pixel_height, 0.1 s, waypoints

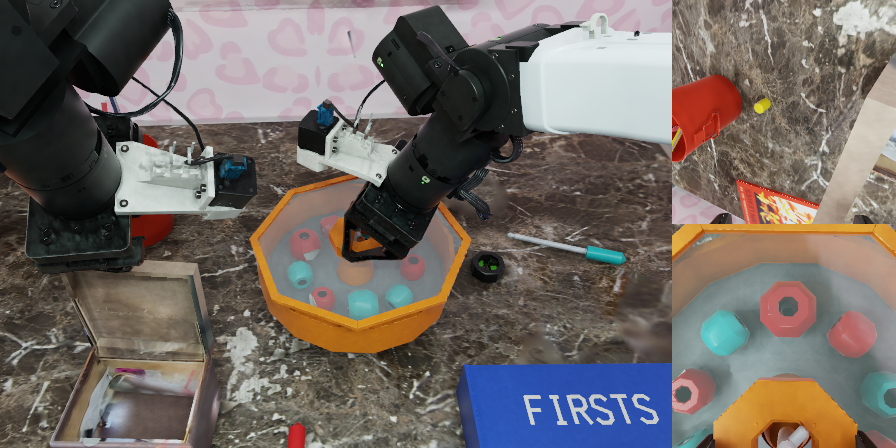R 31 423 422, -45 88 19, 42 2 91, 58. L -175 328 331, -6 91 42, 12 42 -90, 55. Camera 543, 0 70 71, 100 0 0

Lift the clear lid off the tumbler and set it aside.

R360211146504498505489 L118226216499501500501
